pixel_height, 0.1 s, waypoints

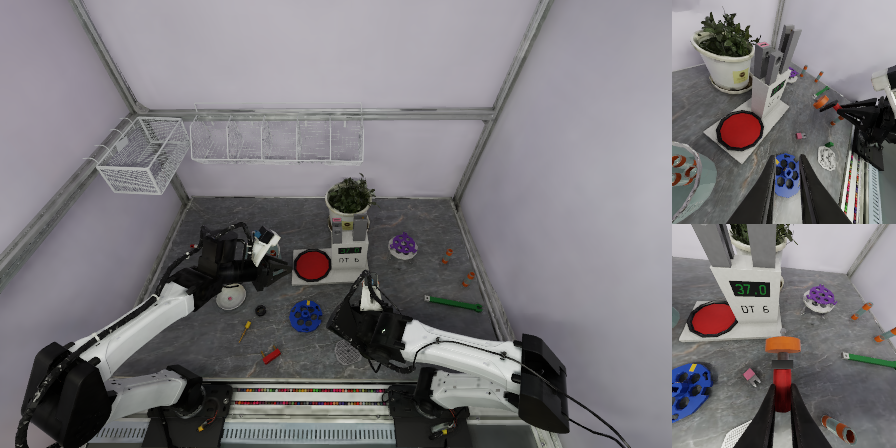R 97 729 344, 10 57 82, 99 -10 -6, 16. L -135 670 412, 81 46 37, 54 -30 -79, 22. Camera 886, 0 77 64, 100 0 0

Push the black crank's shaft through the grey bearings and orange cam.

R357287205483493504484 L308257248530534478499
